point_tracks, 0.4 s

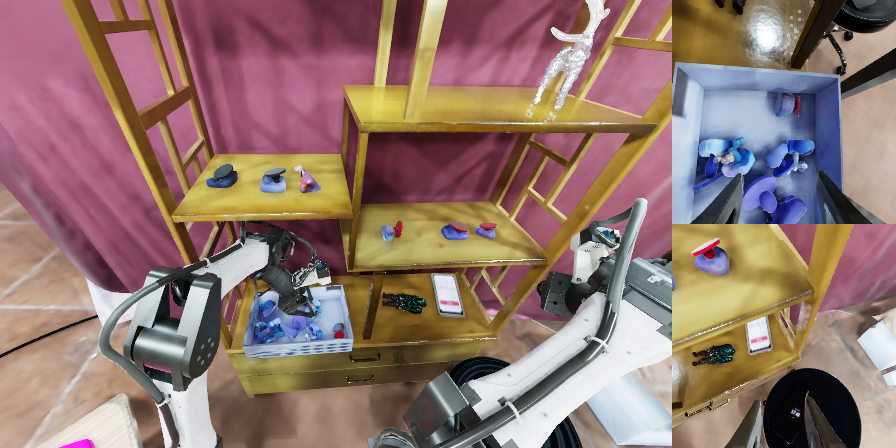R 395 121 475, 24 6 97, 94 24 -24, 29. L -70 219 698, 57 68 46, 14 48 -87, 50. Camera 724, 3 -78 -63
0: (602.1, 306.5, 0.359)
1: (537.5, 286.6, 0.481)
2: (568.0, 294.6, 0.469)
10: (279.9, 279.8, 0.643)
11: (310.6, 316.0, 0.668)
12: (309.2, 296.4, 0.729)

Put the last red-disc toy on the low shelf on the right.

0: (601.9, 306.5, 0.359)
1: (537.1, 286.5, 0.482)
2: (568.0, 294.6, 0.470)
10: (283.0, 281.5, 0.644)
11: (313.4, 318.5, 0.665)
12: (312.8, 298.7, 0.727)
